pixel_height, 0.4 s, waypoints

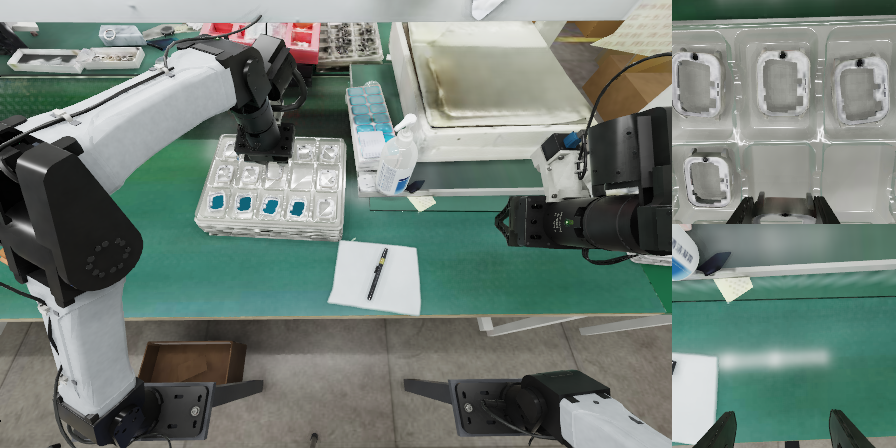R 291 381 205, 1 88 48, 100 0 -3, 58. L -126 449 387, 0 97 23, 100 1 -6, 36. Camera 565, 0 88 47, 100 0 0

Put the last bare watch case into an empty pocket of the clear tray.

R520222184500500500501 L275161112502499500495
